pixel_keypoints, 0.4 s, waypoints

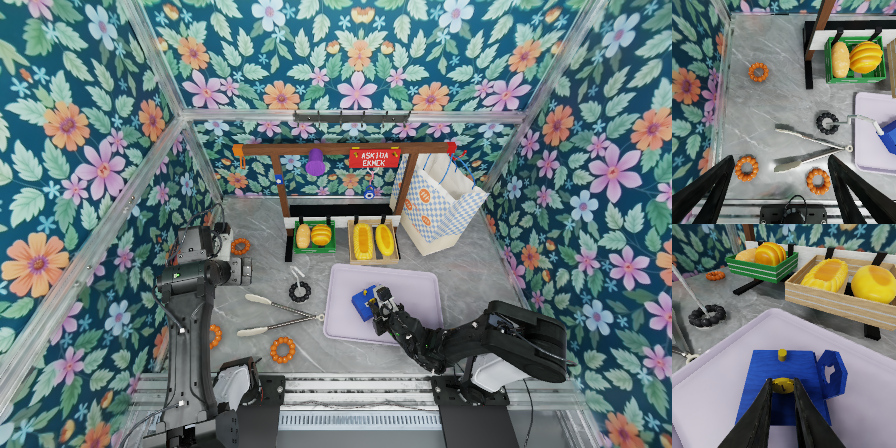R 121 250 875, -46 -36 81, 86 -40 31, 24. L -273 118 730, -1 8 100, 100 0 1, 92. Camera 901, 1 -63 -78

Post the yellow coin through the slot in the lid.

R562655496533618495542611492 L377573500419567500374567500
